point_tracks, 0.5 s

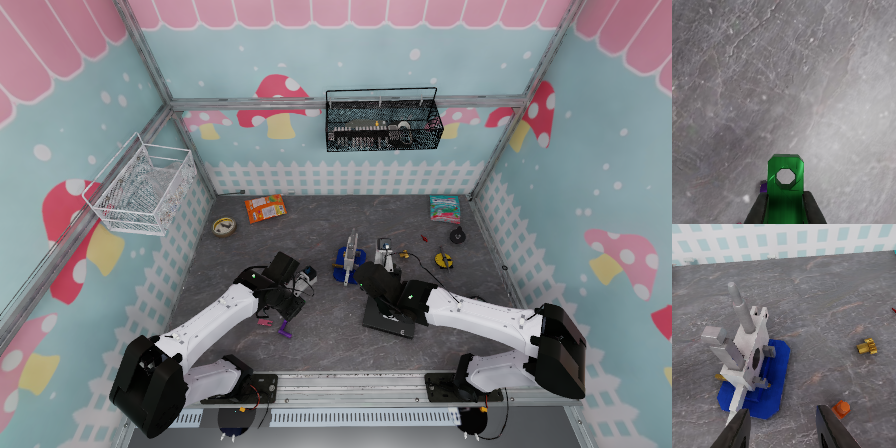R 113 115 795, -5 -35 93, 100 2 6, 42. L -120 242 822, 26 43 87, 71 52 -47, 20. Camera 876, 0 -63 -78
0: (383.9, 287.5, 0.683)
1: (364.3, 263.7, 0.793)
2: (385.6, 264.0, 0.797)
10: (278.3, 296.9, 0.718)
11: (300.3, 309.5, 0.812)
12: (291.7, 300.7, 0.831)

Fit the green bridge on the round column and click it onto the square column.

0: (387.4, 291.3, 0.671)
1: (366.2, 265.5, 0.779)
2: (387.7, 266.3, 0.785)
10: (286.7, 275.2, 0.709)
11: (306.6, 284.8, 0.812)
12: (299.9, 279.7, 0.823)
